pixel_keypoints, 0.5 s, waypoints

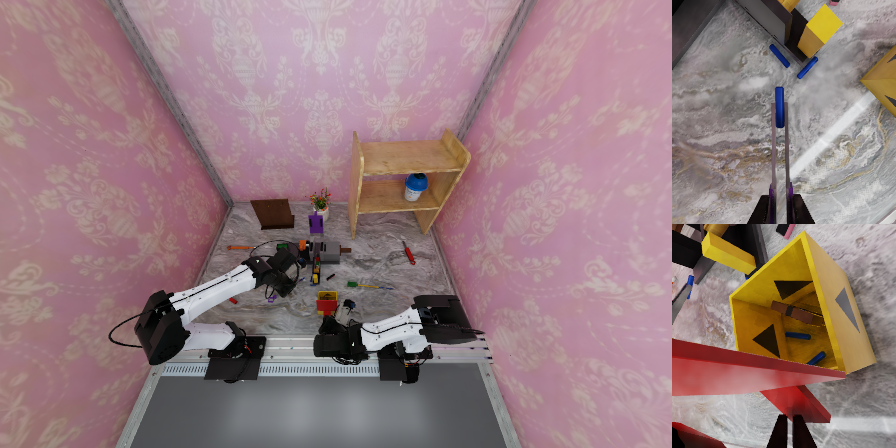R -37 361 779, -41 -7 91, 74 56 37, 5. L -186 249 822, 18 46 87, 70 57 -44, 14. Camera 898, 0 -62 -79

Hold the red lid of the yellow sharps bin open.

R504668500489640503492642497 L452593434467611435466602433
